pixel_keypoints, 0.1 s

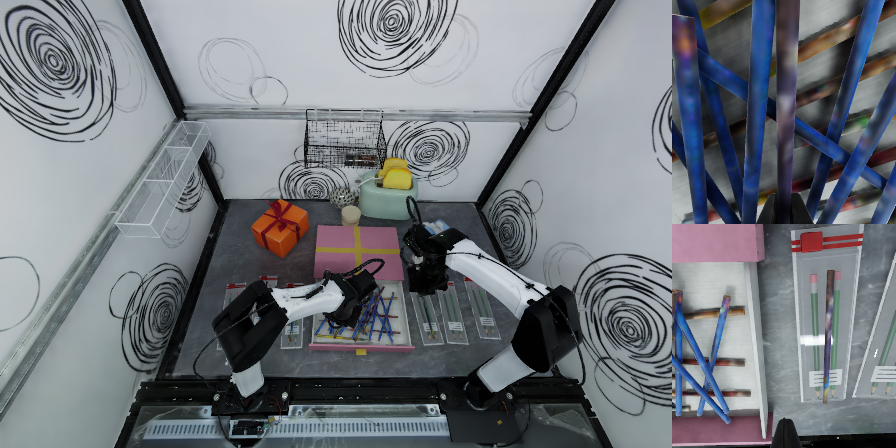R 250 206 818, -2 66 76, 100 3 0, 0. L 21 293 856, 4 53 85, 91 33 -25, 6. Camera 884, 2 -64 -77

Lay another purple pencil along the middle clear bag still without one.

R591570501575601501585602501 L506620486510638489504635486
